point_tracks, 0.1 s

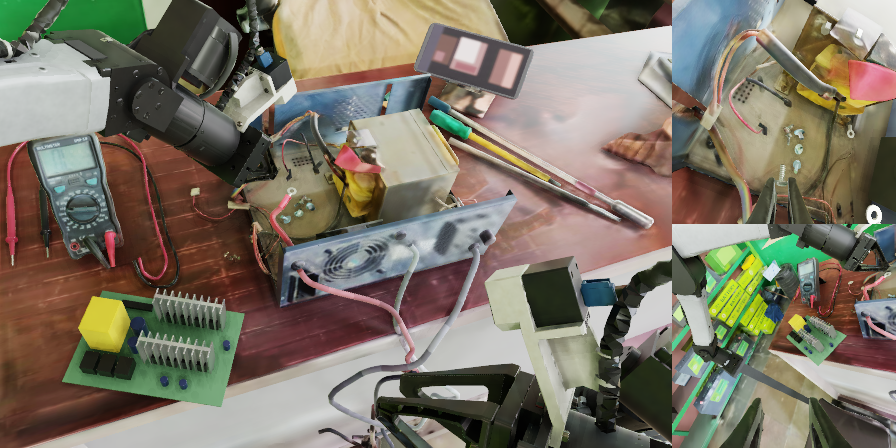R 46 115 342, -86 -20 47, 50 -16 85, 34. L -86 -67 647, 47 26 84, 71 45 -54, 11. Camera 573, 12 -59 -80
0: (610.5, 480.5, 0.286)
1: (388.7, 420.6, 0.319)
2: (421.5, 383.5, 0.365)
10: (198.5, 129.5, 0.546)
11: (274.1, 174.9, 0.639)
12: (257.9, 164.8, 0.656)

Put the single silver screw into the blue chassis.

0: (610.3, 480.5, 0.286)
1: (388.7, 420.4, 0.319)
2: (421.6, 383.3, 0.366)
10: (222.6, 128.0, 0.574)
11: (302.6, 185.4, 0.640)
12: (295.6, 174.6, 0.660)
